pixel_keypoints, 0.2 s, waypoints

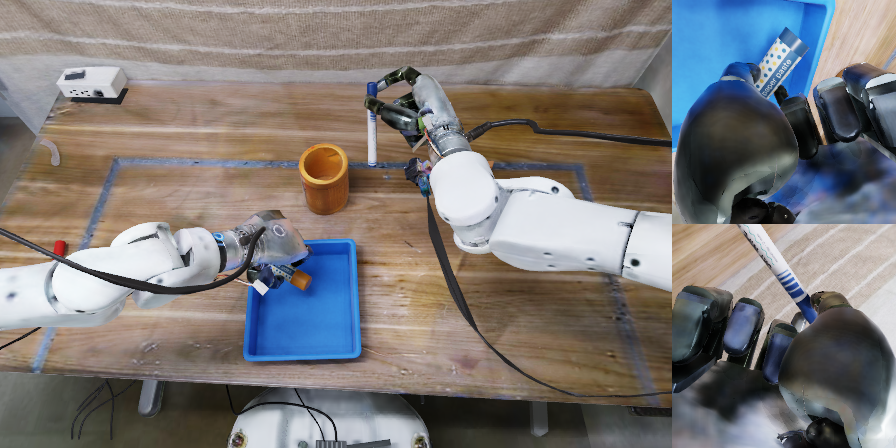R 57 -209 685, -76 -30 57, -61 62 -49, 14, tips -6 -148 241, -8 -170 242, 5 -143 145, 30 -140 147, 46 -147 132. L -86 83 756, -11 41 91, 60 -69 39, 23, tips -44 149 232, -44 182 231, -22 150 141, 1 149 140, 15 160 128. Camera 769, -3 -50 -87

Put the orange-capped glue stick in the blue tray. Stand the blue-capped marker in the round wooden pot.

R569345559509303516502314531t500500500i500500500 L452532497457558494446577501t500499500
